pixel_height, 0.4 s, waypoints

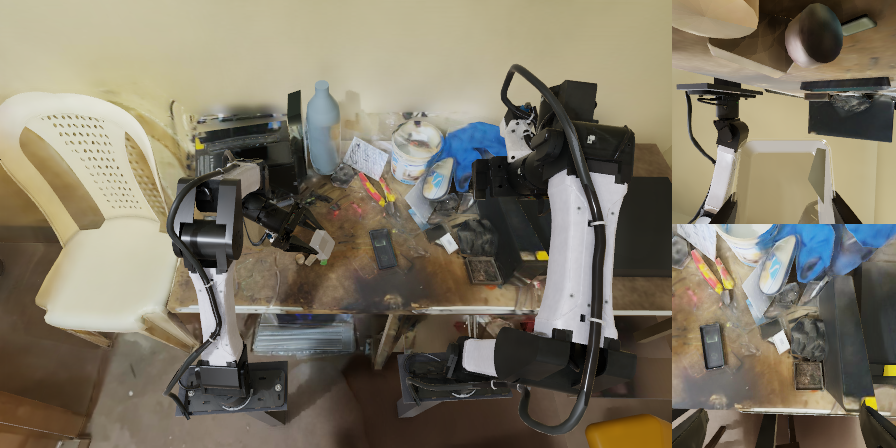R 289 536 411, 0 88 47, 100 -1 2, 92. L -45 751 418, 87 39 -31, 34 1 94, 50. Camera 845, 0 85 53, 100 0 0

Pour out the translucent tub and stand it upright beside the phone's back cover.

R499186309 L318239098500498498495
